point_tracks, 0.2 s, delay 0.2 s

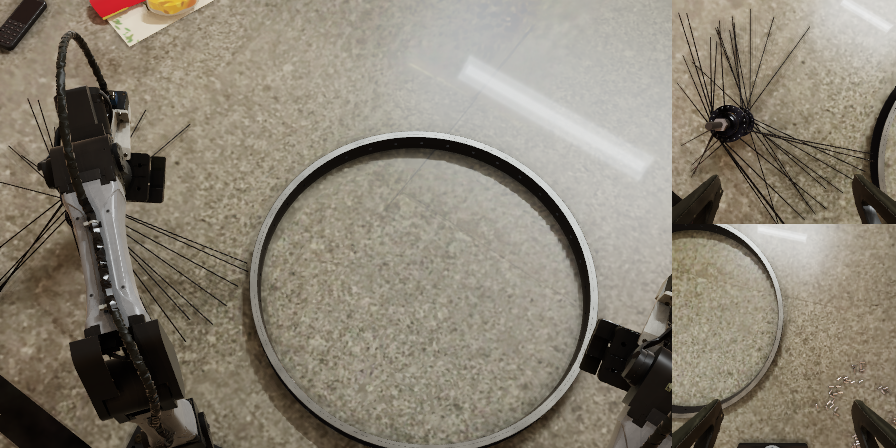R 362 162 1004, 17 1 99, 92 36 -16, 93. L -307 -64 1197, -7 1 100, 100 5 7, 93. Camera 1276, 0 -45 -89
0: (658.3, 375.6, 0.886)
1: (591.6, 341.1, 1.014)
2: (683.6, 377.6, 0.995)
10: (105.1, 173.7, 1.078)
11: (161.9, 181.7, 1.202)
12: (81.7, 177.5, 1.193)

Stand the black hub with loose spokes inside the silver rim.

10: (80.9, 161.5, 1.103)
11: (131.1, 164.1, 1.231)
12: (50.9, 166.0, 1.211)
